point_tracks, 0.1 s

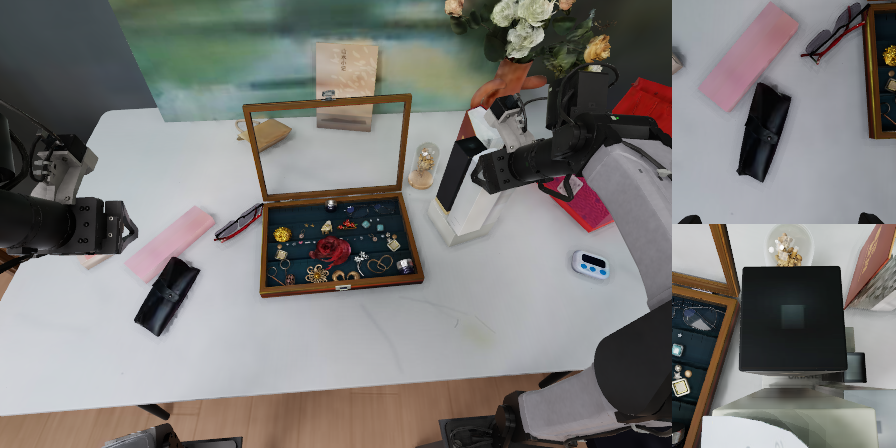R 287 -97 632, -18 -1 98, 95 -27 17, 56. L -331 13 482, 0 12 99, 100 -4 1, 76. Camera 696, -2 -58 -82
0: (539.2, 160.7, 0.514)
1: (471.9, 177.2, 0.626)
2: (507.1, 167.2, 0.639)
10: (27.3, 222.6, 0.363)
11: (137.3, 231.6, 0.483)
12: (69.8, 234.6, 0.482)

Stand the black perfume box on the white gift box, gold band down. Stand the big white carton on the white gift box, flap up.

0: (535.3, 159.8, 0.522)
1: (472.1, 175.3, 0.635)
2: (502.1, 166.7, 0.646)
10: (27.2, 222.8, 0.363)
11: (137.4, 231.7, 0.482)
12: (69.6, 234.6, 0.482)
